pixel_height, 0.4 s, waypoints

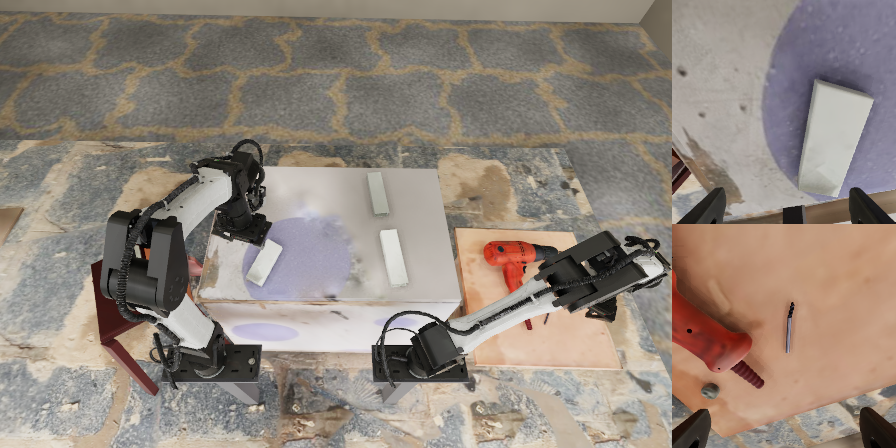R 628 904 347, -7 100 3, 85 8 -53, 93. L -204 772 450, 0 100 0, 96 0 -28, 76. Camera 1007, 1 84 55, 100 -2 0

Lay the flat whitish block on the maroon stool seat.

R571304103500500499501 L255245242499505500499
